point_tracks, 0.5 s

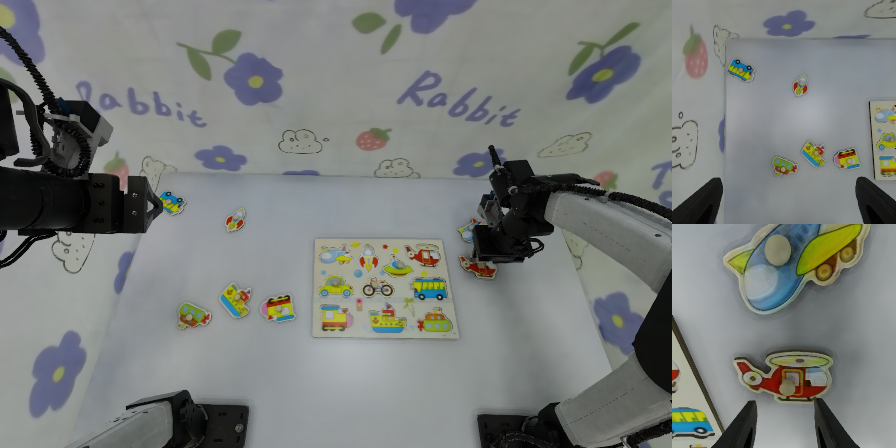R 326 75 686, 0 50 87, 100 2 -1, 40. L -296 -26 432, 1 -2 100, 100 3 -1, 94. Camera 678, 0 -48 -88
0: (511.8, 232.0, 0.582)
1: (471.3, 257.9, 0.686)
2: (498.9, 258.6, 0.685)
10: (36.9, 200.7, 0.312)
11: (162.1, 206.5, 0.431)
12: (80.2, 204.5, 0.433)

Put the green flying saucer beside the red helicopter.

0: (477.5, 223.9, 0.538)
1: (439.5, 251.9, 0.644)
2: (469.2, 252.7, 0.643)
10: (36.8, 200.7, 0.312)
11: (162.1, 206.5, 0.431)
12: (80.2, 204.5, 0.433)
